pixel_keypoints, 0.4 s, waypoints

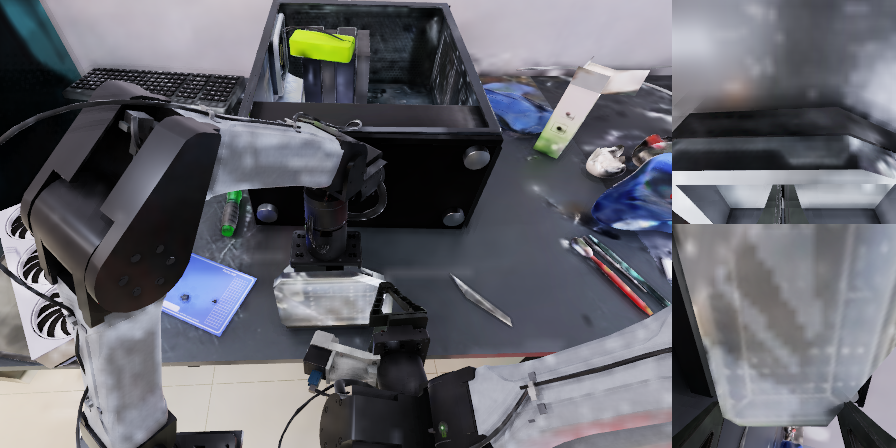R 67 119 522, -10 -60 80, 0 -80 -60, 80. L -15 97 601, -2 75 67, 100 1 1, 4. Camera 564, 1 -63 -77

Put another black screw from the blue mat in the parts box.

R569749500545658495550594508 L490509498503590500478589499
